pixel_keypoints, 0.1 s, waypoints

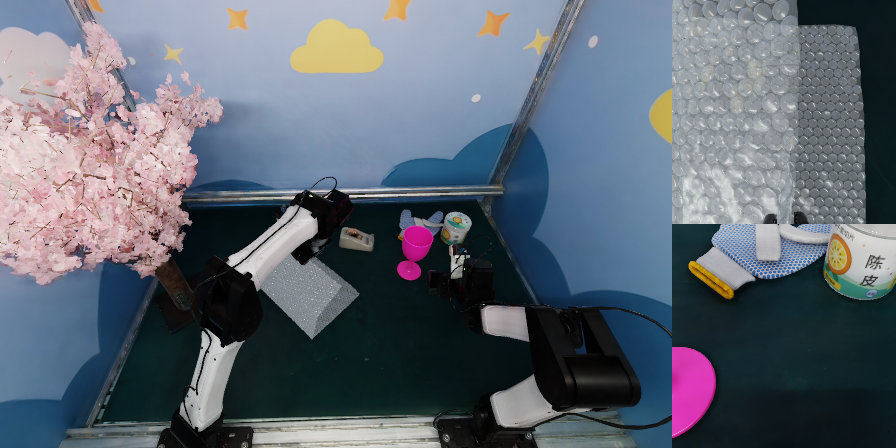R 325 144 892, -1 -23 97, 100 -3 0, 97. L -92 79 841, -31 38 87, 69 -54 48, 8. Camera 812, -1 -70 -72

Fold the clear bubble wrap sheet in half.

R628602500 L483521520476538516470545521
